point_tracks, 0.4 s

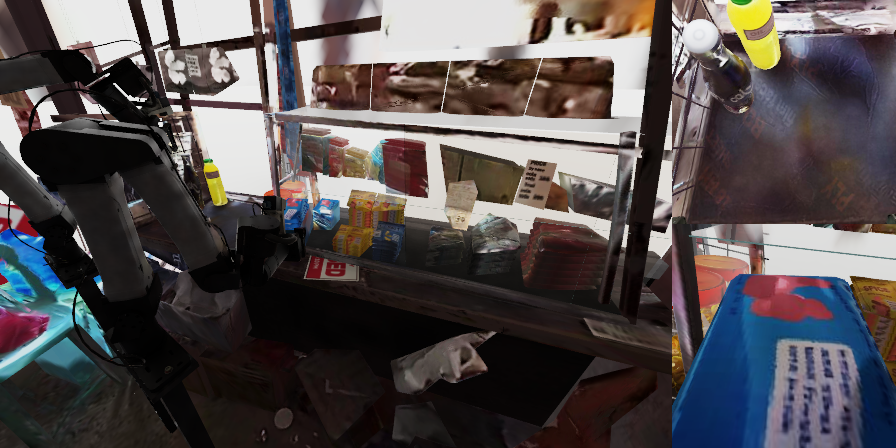R -111 19 660, 21 -38 90, 98 1 -22, 64. L -516 -231 792, 20 46 86, 93 17 -31, 91. Camera 469, -1 -87 -50
0: (270.1, 255.1, 0.552)
1: (275.1, 231.3, 0.669)
2: (307.1, 231.8, 0.651)
10: (126.5, 113.1, 0.688)
11: (176.1, 147.8, 0.774)
12: (148.7, 144.7, 0.809)

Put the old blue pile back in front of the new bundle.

0: (282.5, 250.6, 0.613)
1: (294.7, 227.7, 0.723)
2: (309.6, 229.8, 0.713)
10: (126.5, 113.1, 0.688)
11: (176.2, 147.8, 0.774)
12: (148.7, 144.8, 0.809)
